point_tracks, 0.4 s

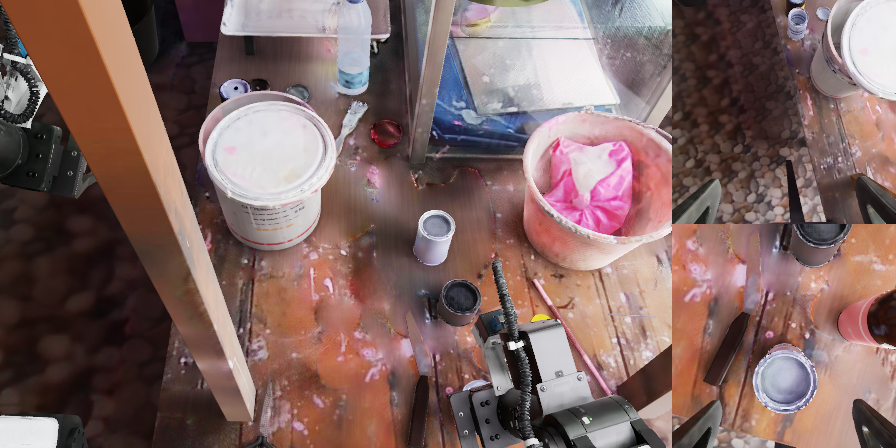R 198 225 768, -11 16 98, 96 -23 15, 94. L -317 -68 683, 13 6 99, 97 19 -14, 94. Camera 865, 0 -54 -84
0: (533.3, 415.5, 0.651)
1: (450.6, 413.5, 0.760)
2: (533.4, 388.9, 0.777)
10: (-21.8, 142.9, 0.564)
11: (100.9, 172.0, 0.675)
12: (9.1, 154.7, 0.691)

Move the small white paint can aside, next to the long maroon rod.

0: (523.7, 419.6, 0.679)
1: (450.1, 415.7, 0.789)
2: (520.7, 394.7, 0.804)
10: (-21.9, 142.9, 0.564)
11: (100.9, 172.1, 0.675)
12: (9.2, 154.7, 0.691)
